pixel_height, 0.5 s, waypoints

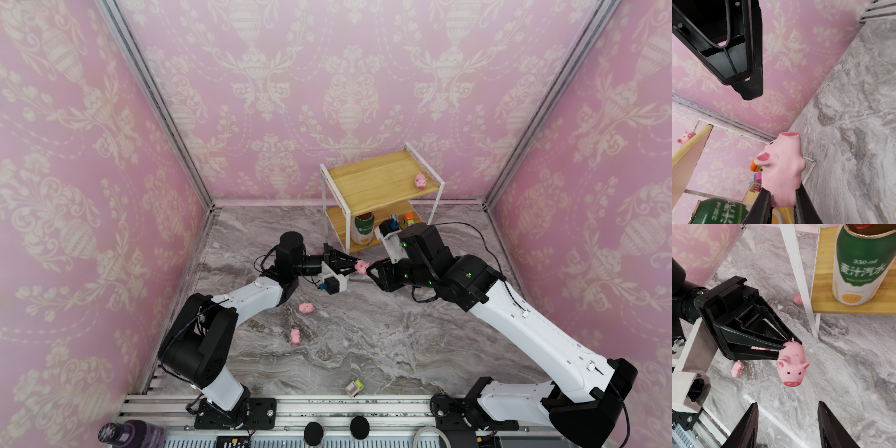R 96 619 365, -53 70 48, 82 27 50, 44. L 49 675 413, 99 8 7, -4 87 -49, 16. Camera 906, -1 77 63, 100 1 0

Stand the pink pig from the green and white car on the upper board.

R378269290500500501501 L355265234502500499484
